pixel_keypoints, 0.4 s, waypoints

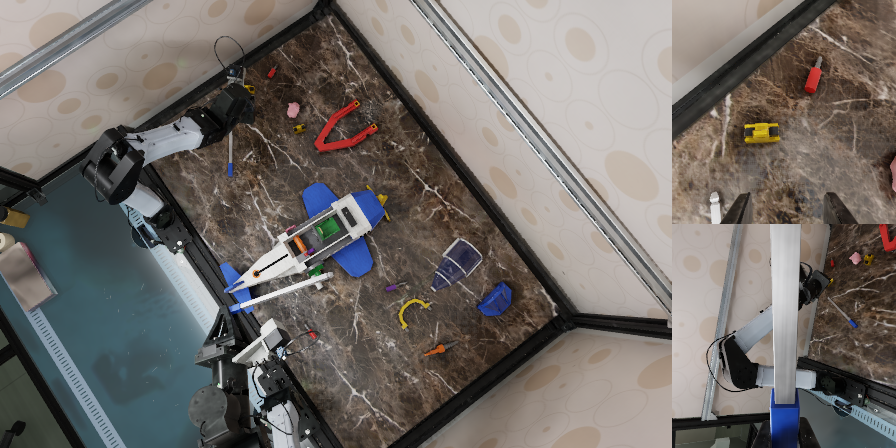R -189 159 838, -16 -84 52, 43 41 80, 13. L -250 -346 1322, 17 -55 82, 98 19 -7, 39. Camera 1346, 0 -15 -99

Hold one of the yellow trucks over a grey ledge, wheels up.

R361707582362632629367648612 L396332518419310517396305514
